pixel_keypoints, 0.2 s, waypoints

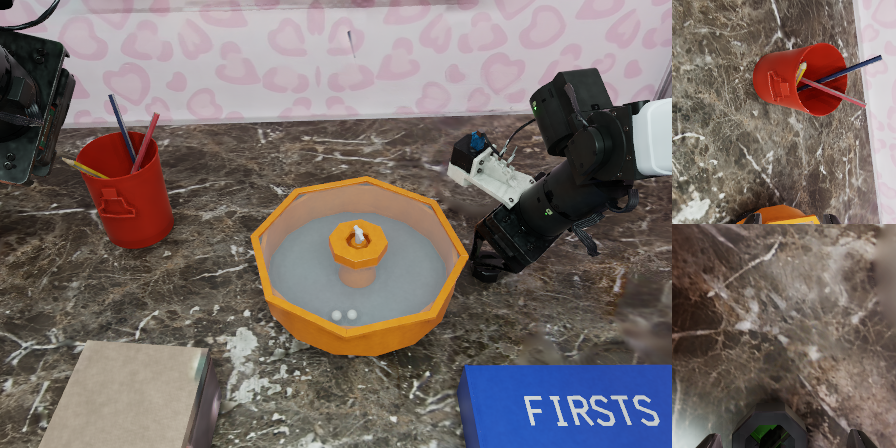R 189 23 692, -32 39 86, 70 -51 49, 58. L -238 -70 469, -14 13 98, 19 -97 16, 27. Camera 543, 0 -71 -70

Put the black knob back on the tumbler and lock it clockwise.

R716491522638581517671532515 L141290499217327500199417499
